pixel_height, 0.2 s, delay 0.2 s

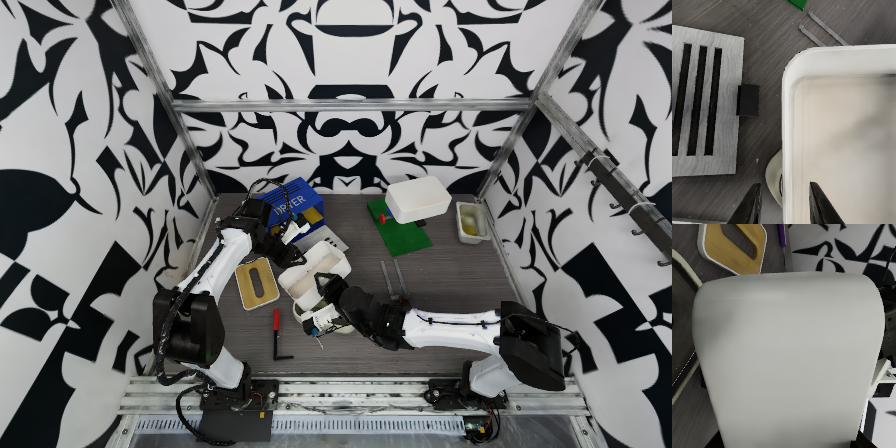R -33 705 353, -60 34 72, -35 -93 15, 60. L -104 720 440, 62 77 14, 59 -34 -73, 33. Camera 894, 0 78 62, 100 0 0

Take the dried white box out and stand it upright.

R323283188500500500485 L300258174500500500485
